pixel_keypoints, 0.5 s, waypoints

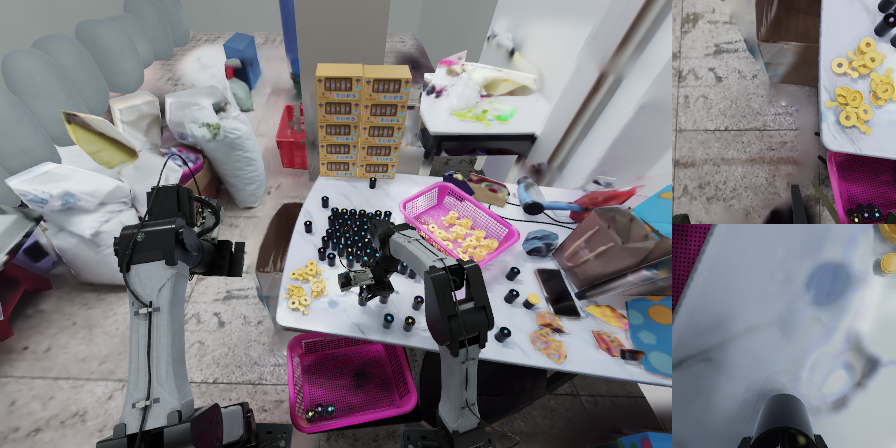R 83 204 878, -35 72 59, -29 -69 66, 27. L -246 80 646, 1 22 98, 100 2 -1, 92. Camera 846, 0 -68 -74

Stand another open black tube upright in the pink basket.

R528610407514661414508644407 L358546500411557500358555500
